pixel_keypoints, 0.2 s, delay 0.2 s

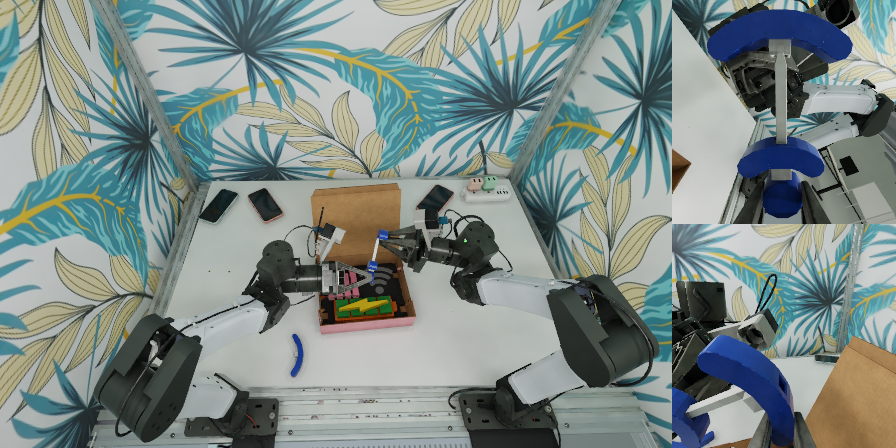R 108 33 730, -98 -20 5, 19 -79 58, 13. L 61 111 691, 100 -2 0, 0 -16 -99, 23. Camera 859, -2 -62 -78

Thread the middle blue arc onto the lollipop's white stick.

R602534496547522499549508492 L472581500530579508528579493
